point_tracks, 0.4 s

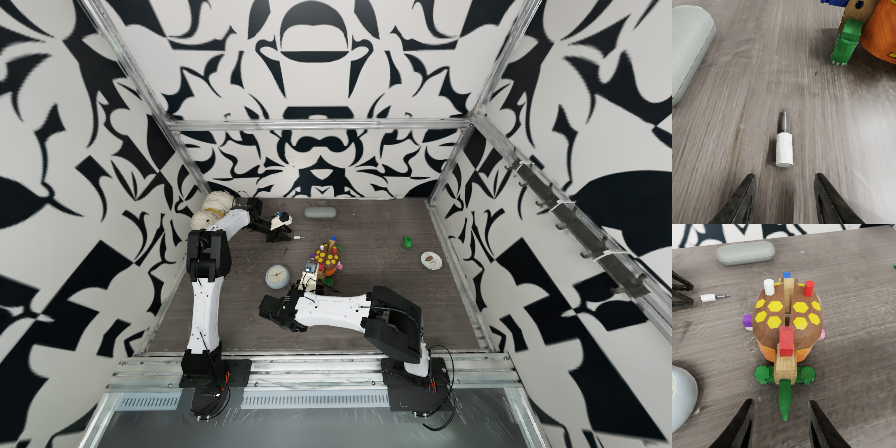R -73 200 721, 20 -28 94, 97 19 -15, 38. L -212 49 945, 78 34 53, 9 77 -63, 41. Camera 801, 1 -63 -78
0: (302.5, 304.9, 0.608)
1: (306.7, 280.5, 0.725)
2: (322.9, 284.5, 0.716)
10: (262.9, 226.0, 0.881)
11: (288.3, 240.6, 0.926)
12: (289.0, 229.6, 0.964)

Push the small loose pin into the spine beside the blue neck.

0: (303.0, 306.1, 0.633)
1: (306.6, 280.5, 0.747)
2: (322.8, 284.3, 0.739)
10: (262.9, 226.1, 0.881)
11: (288.3, 240.6, 0.926)
12: (289.0, 229.7, 0.964)
